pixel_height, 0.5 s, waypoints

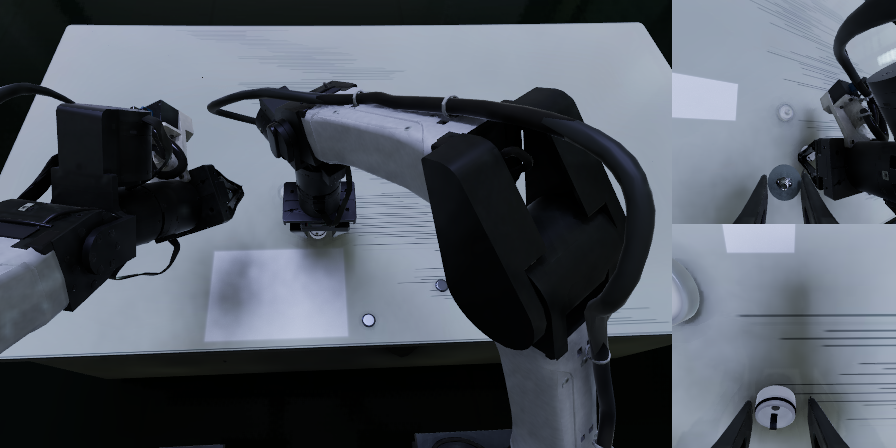R -12 547 279, 1 100 -1, 100 -1 4, 38. L -131 435 272, 36 71 61, 88 -48 3, 23. Camera 561, 2 88 47, 100 -3 0

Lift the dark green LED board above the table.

R323228041499500499499 L234199120497501497495
